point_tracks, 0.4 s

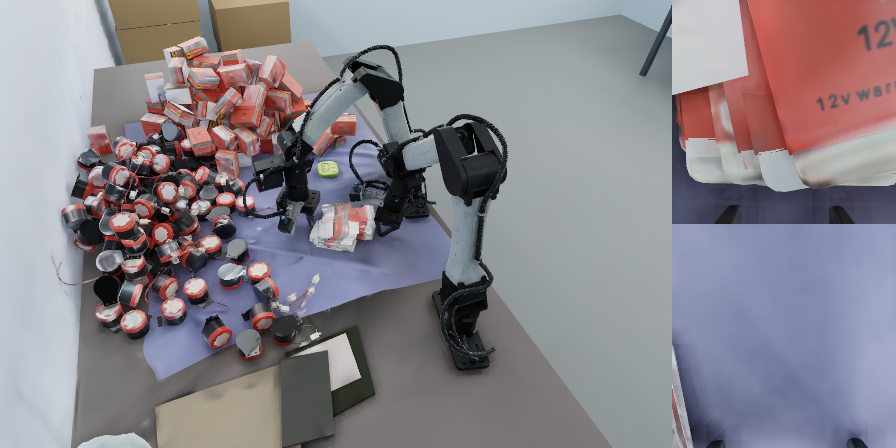R -94 -9 1278, 4 71 70, -96 -16 22, 52. L 125 9 1248, -22 65 72, 28 -67 69, 39. Camera 886, 0 -73 -69
0: (296.9, 186.3, 1.194)
1: (313.8, 222.6, 1.270)
2: (288.7, 218.4, 1.286)
10: (397.7, 195.7, 1.162)
11: (385.7, 219.9, 1.269)
12: (380.8, 235.1, 1.228)

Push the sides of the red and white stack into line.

0: (294.7, 185.3, 1.189)
1: (310.5, 222.3, 1.265)
2: (285.4, 217.6, 1.279)
10: (399.8, 197.3, 1.156)
11: (388.0, 222.8, 1.262)
12: (383.4, 238.0, 1.218)
